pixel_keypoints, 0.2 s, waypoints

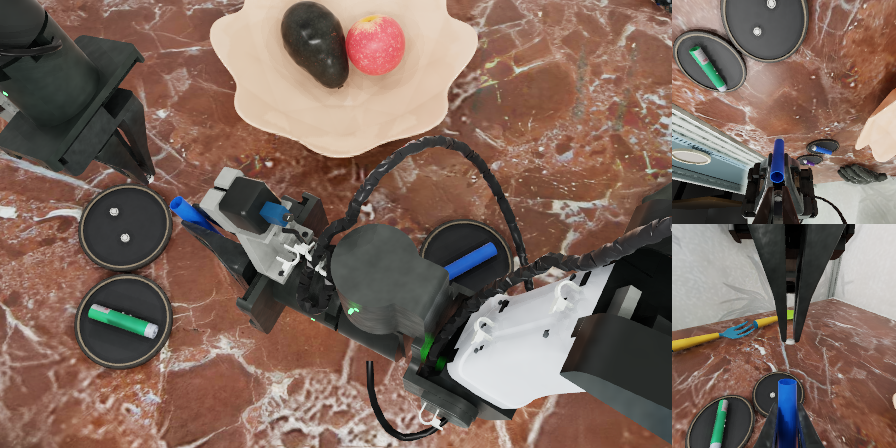R -109 -2 644, -86 -40 30, 49 -82 30, 14. L -152 -42 612, 38 53 76, 48 -81 33, 6. Camera 718, -1 -35 -94

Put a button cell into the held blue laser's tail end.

R493592500357518502375477498 L218284510334424499318459501
